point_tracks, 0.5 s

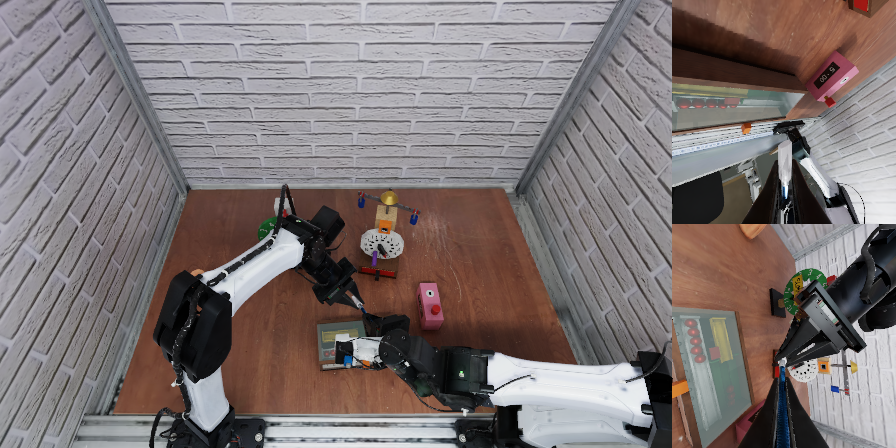R 68 199 736, -45 -31 84, 7 -95 -31, 6. L 46 174 791, 62 67 40, 73 -69 3, 12. Camera 896, 0 -62 -79
0: (403.9, 355.1, 0.635)
1: (367.9, 325.1, 0.740)
2: (369.1, 314.1, 0.732)
10: (322.6, 268.5, 0.742)
11: (361.8, 296.9, 0.791)
12: (351.6, 306.7, 0.790)

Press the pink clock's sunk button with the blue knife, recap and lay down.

0: (401.8, 350.5, 0.644)
1: (367.2, 320.2, 0.748)
2: (368.0, 312.0, 0.742)
10: (322.4, 267.9, 0.741)
11: (359.7, 297.7, 0.791)
12: (353.2, 303.9, 0.791)
